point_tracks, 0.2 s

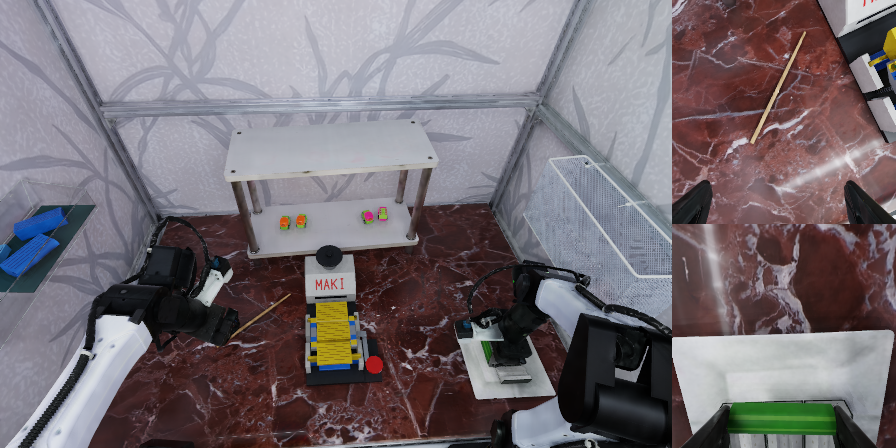R 352 286 795, -18 69 71, 1 -72 70, 63. L -245 194 711, 17 32 93, 93 26 -26, 87. Camera 828, 0 -70 -72
0: (518.2, 323.4, 0.710)
1: (495.0, 366.8, 0.766)
2: (484.2, 331.8, 0.823)
10: (182.0, 314.0, 0.599)
11: (238.7, 327.6, 0.697)
12: (194.8, 310.2, 0.725)

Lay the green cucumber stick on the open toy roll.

0: (524.8, 322.8, 0.701)
1: (494.8, 361.6, 0.764)
2: (494.8, 332.6, 0.813)
10: (182.1, 313.8, 0.599)
11: (238.9, 327.6, 0.696)
12: (194.7, 310.1, 0.725)
